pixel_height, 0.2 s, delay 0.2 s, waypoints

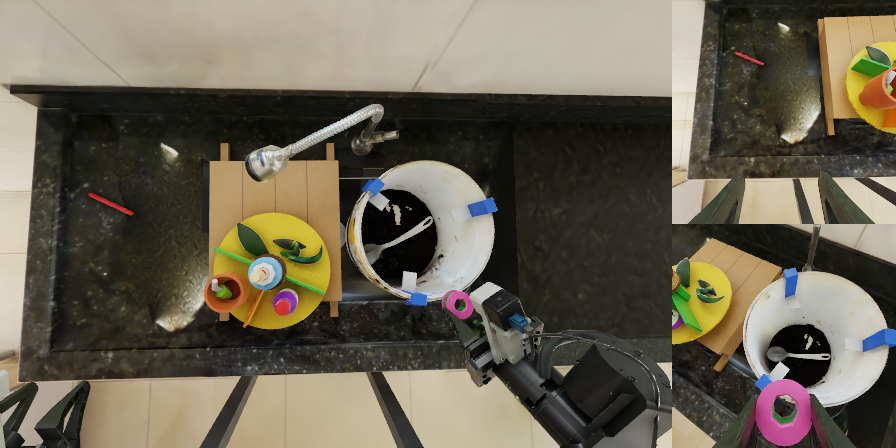R 212 461 -81, -37 72 59, 85 1 52, 39. L -318 430 -173, 0 82 57, 100 0 0, 60. Camera 692, 6 99 8, 100 -6 0

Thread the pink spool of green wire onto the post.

R444306260504511500461 L055393262500500500499
